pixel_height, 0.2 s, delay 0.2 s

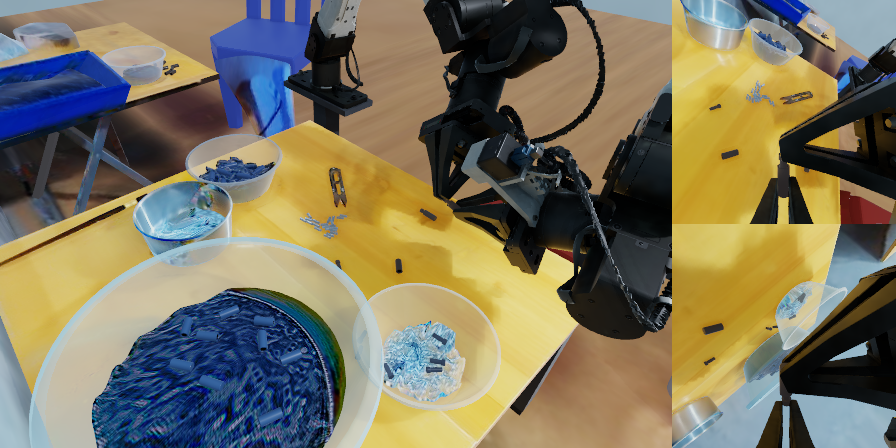R 129 294 413, -35 55 -76, 41 -64 -65, 5. L 152 312 395, -69 36 62, 46 -44 77, 8. Camera 413, 0 65 76, 100 -1 0

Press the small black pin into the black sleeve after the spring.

R449190116501497498495 L465207103502500501492
